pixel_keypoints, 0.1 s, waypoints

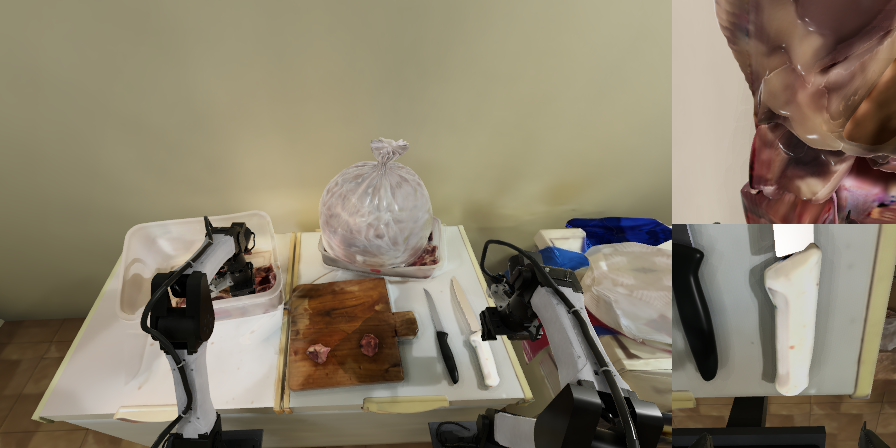R 387 267 735, 4 67 74, 100 -3 -2, 64. L -266 215 942, 5 74 67, -25 -64 72, 52. Camera 886, -3 -67 -74

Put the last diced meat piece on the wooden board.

R682633499645668500677667500 L403570502413591505414623498
